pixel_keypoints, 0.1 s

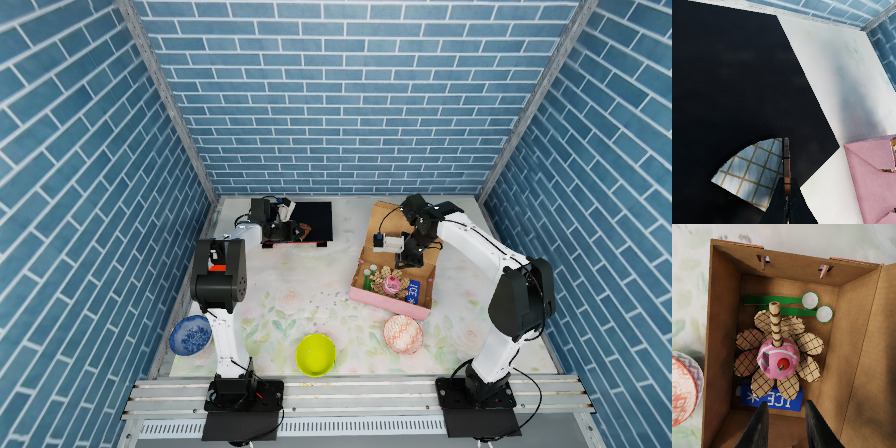R 190 119 863, -29 59 76, 14 -76 64, 27. L -122 29 1002, 67 4 74, 74 -6 -67, 2. Camera 889, 1 -64 -77

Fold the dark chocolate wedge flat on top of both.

R582527500562570497562547503 L437513514469513502467514496
